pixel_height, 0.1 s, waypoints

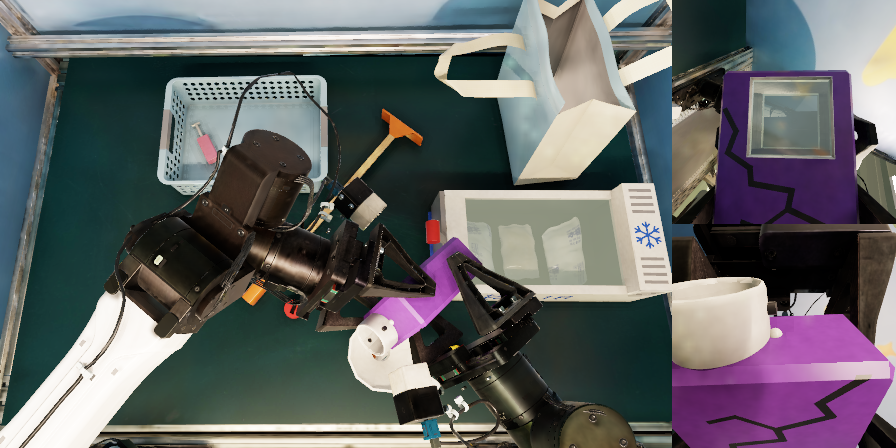R 97 498 82, -57 -1 82, 37 -89 25, 92. L 58 485 66, 90 31 -31, 38 -89 23, 81. Camera 853, -1 96 29, 100 1 0

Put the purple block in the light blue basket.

R433289352500499498501 L400301369499500499459
